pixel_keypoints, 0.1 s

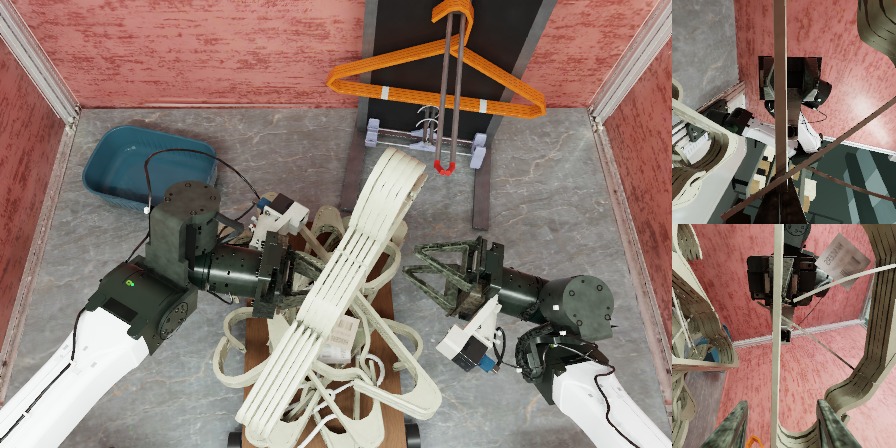R 104 50 655, -96 -29 -1, 17 -53 -83, 50. L -4 75 622, 98 18 12, 20 -56 -81, 4. Camera 913, 1 -45 -89

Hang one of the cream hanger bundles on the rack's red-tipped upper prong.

R669600503571575500587538506 L394570496497588498494600492
